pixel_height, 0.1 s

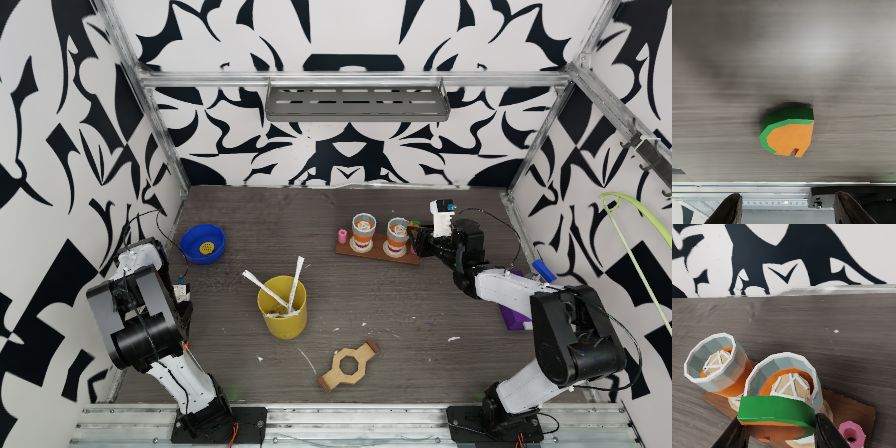R 224 730 588, -44 36 82, 89 31 34, 37. L -381 821 321, 1 92 -40, 100 0 2, 52. Camera 883, 1 77 64, 100 -1 0

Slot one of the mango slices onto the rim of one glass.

R417225154500498499499 L173339063500500500501
